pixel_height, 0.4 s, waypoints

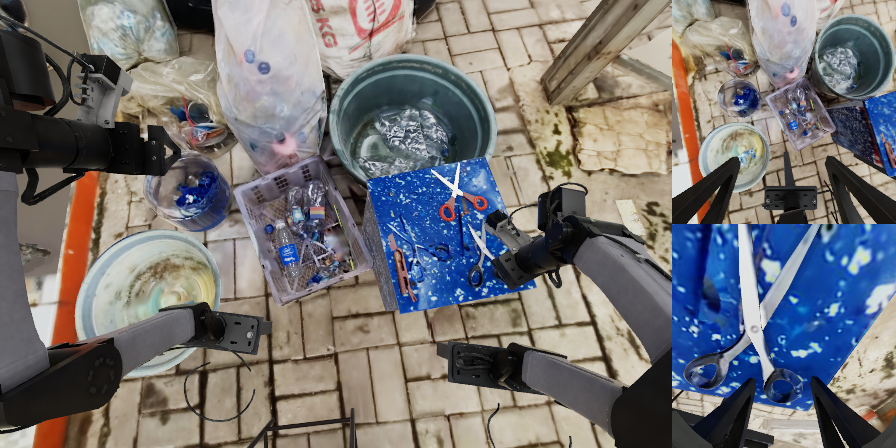R 343 699 113, 0 100 -1, 89 0 46, 62. L -325 416 258, 7 89 46, 99 -3 -10, 92. Camera 713, -5 95 30, 100 6 0

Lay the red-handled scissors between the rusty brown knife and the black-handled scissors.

R512244082501505500501 L147151297
